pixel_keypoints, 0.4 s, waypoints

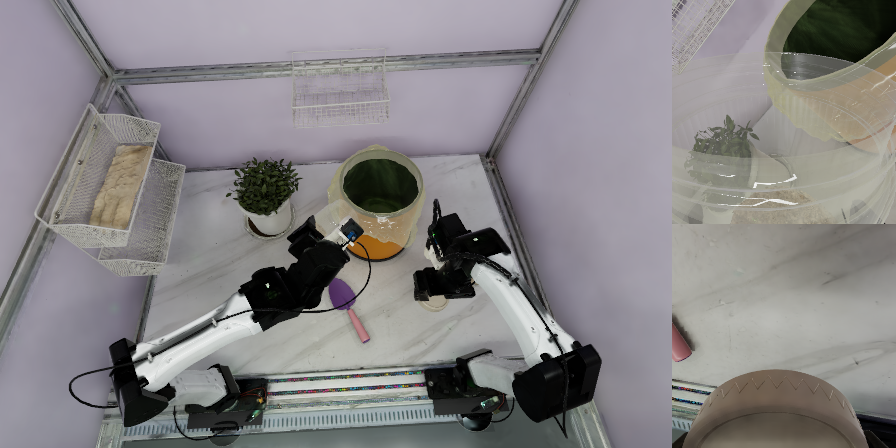R 237 172 847, -15 55 82, 98 -1 19, 79. L -27 18 768, 15 -58 80, 70 64 33, 77. Camera 983, -2 -51 -86

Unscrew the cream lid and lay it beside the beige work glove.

R611588604588614606609613586 L507482526515450519509419520
